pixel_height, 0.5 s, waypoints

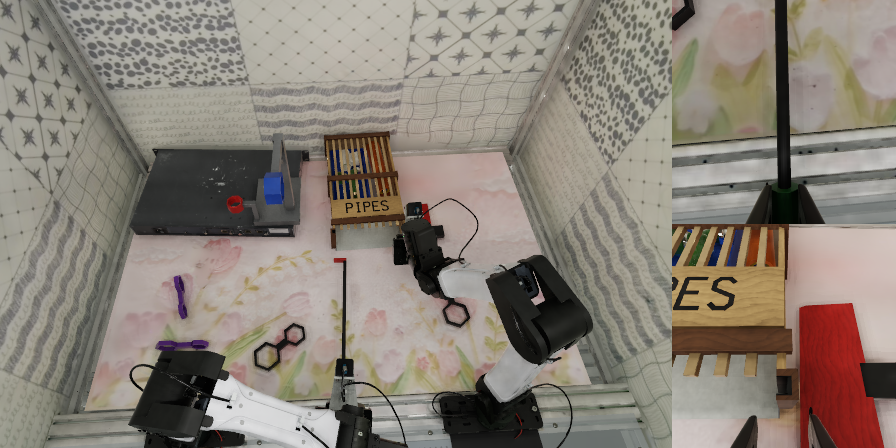R 164 865 549, -6 59 81, 100 0 7, 33. L -3 860 148, 1 87 49, 100 2 -4, 17. Camera 928, -2 82 57, 100 2 0

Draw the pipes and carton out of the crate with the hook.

R406233051501500500499 L343410068500500500483
